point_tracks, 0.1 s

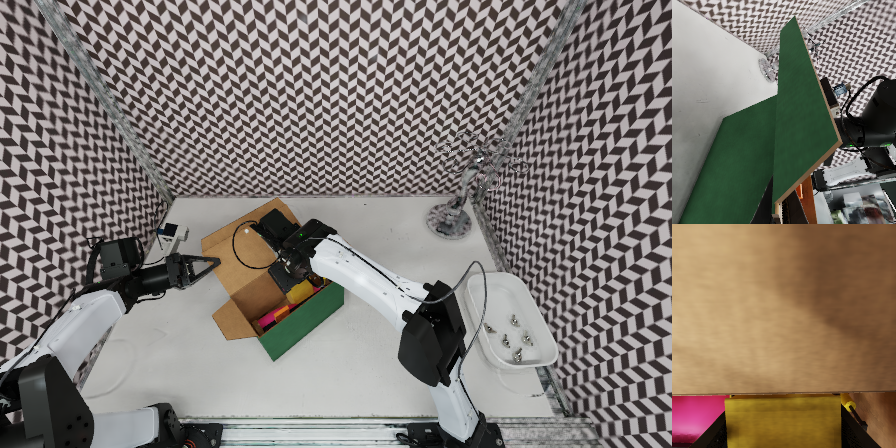R -105 123 731, -22 36 91, 76 -53 39, 63. L -279 90 680, 91 -22 36, 29 -29 -91, 4. Camera 797, -1 -64 -77
0: (298.3, 262.3, 0.622)
1: (279.4, 284.1, 0.715)
2: (306.8, 264.2, 0.747)
10: (156.0, 278.1, 0.638)
11: (214.2, 262.2, 0.669)
12: (215.1, 263.9, 0.691)

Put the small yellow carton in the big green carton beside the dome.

0: (298.5, 260.9, 0.614)
1: (277.7, 280.7, 0.707)
2: (303.9, 262.4, 0.738)
10: (156.0, 278.1, 0.637)
11: (214.3, 262.3, 0.671)
12: (215.1, 263.7, 0.689)
